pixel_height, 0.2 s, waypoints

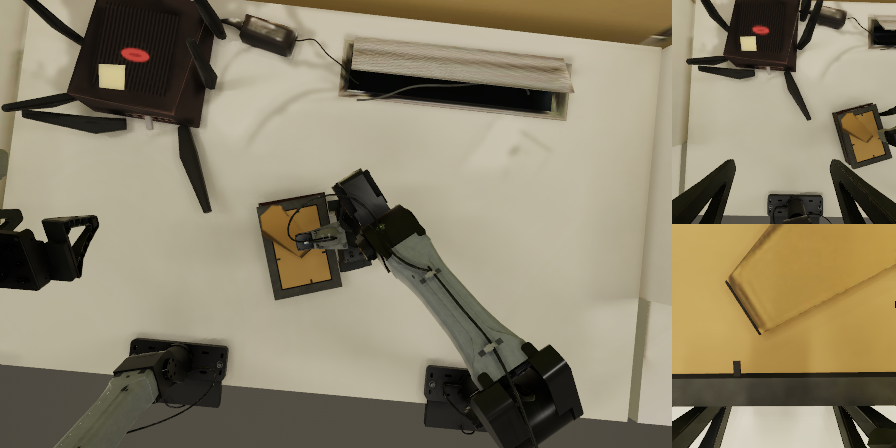R 19 689 -11, -37 93 -9, -18 2 98, 91. L -335 403 11, 5 89 45, 100 -1 -9, 91. Camera 707, 2 100 2, 100 -2 0

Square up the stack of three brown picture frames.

R360238056499511497501 L051222305500500500501
